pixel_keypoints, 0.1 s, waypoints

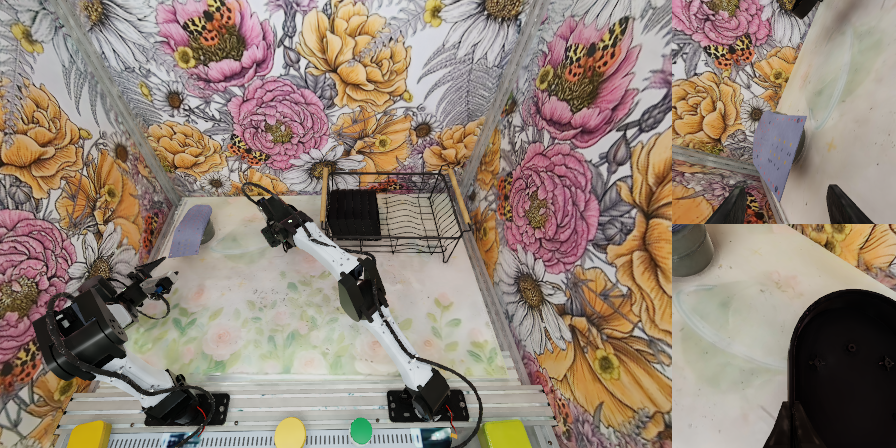R -205 26 995, -39 7 92, 77 -53 37, 3. L -510 131 904, 41 -57 71, 41 81 41, 56. Camera 890, -1 -64 -77

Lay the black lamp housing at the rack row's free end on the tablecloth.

R449519521443521526446518521 L297606500340574497327550501
